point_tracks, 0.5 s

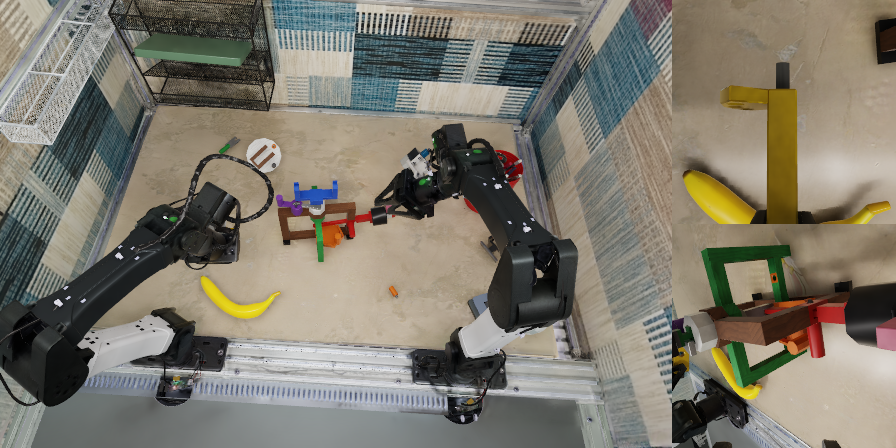R 110 -42 898, -70 25 66, 69 45 56, 39. L -237 60 900, 9 20 98, 100 -2 -9, 12. Camera 946, 2 -49 -87
0: (434.1, 187.6, 0.818)
1: (377.9, 198.2, 0.881)
2: (395.0, 211.2, 0.915)
10: (205.3, 243.1, 0.783)
11: (234.4, 251.5, 0.899)
12: (220.1, 251.7, 0.902)

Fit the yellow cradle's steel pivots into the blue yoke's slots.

0: (428.1, 194.5, 0.800)
1: (371.0, 205.9, 0.862)
2: (388.6, 206.3, 0.905)
10: (213.0, 246.8, 0.749)
11: (253.3, 254.8, 0.855)
12: (245.7, 251.9, 0.863)
